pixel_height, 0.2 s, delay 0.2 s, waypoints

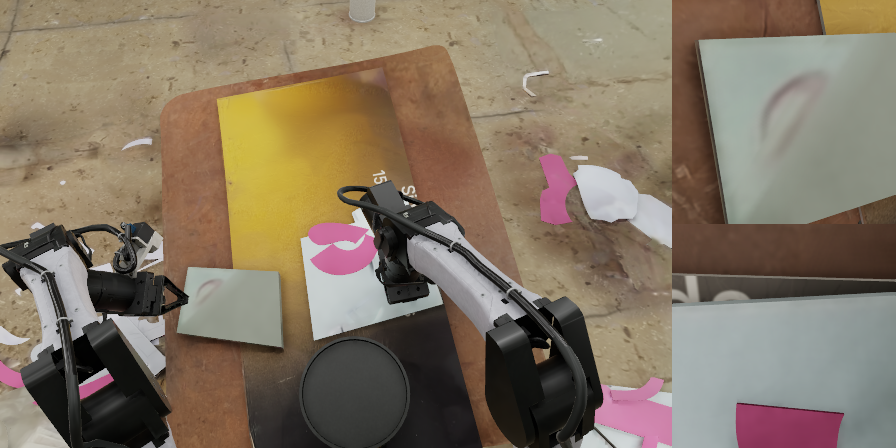R 113 794 411, 9 98 20, 19 18 -96, 47. L -281 782 373, 55 79 27, 84 -50 -22, 53. Camera 1038, 0 83 56, 100 0 0

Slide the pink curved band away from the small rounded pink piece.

R398266281506500502490 L170299257500500501501
